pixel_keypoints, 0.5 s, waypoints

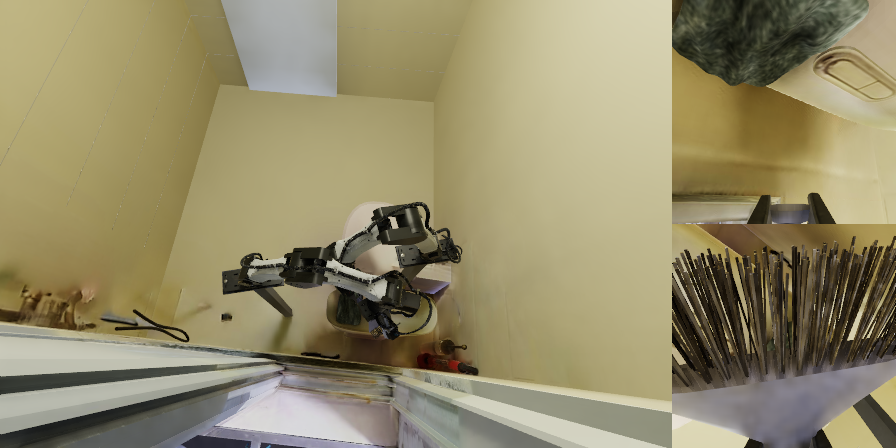R 110 291 1133, -17 49 86, -84 39 -39, 21. L 74 255 1169, 32 79 52, 83 -50 25, 19. Camera 1189, 0 -36 -93

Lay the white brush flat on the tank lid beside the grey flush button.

R543614488541623493524638484 L511573500524608498519613502
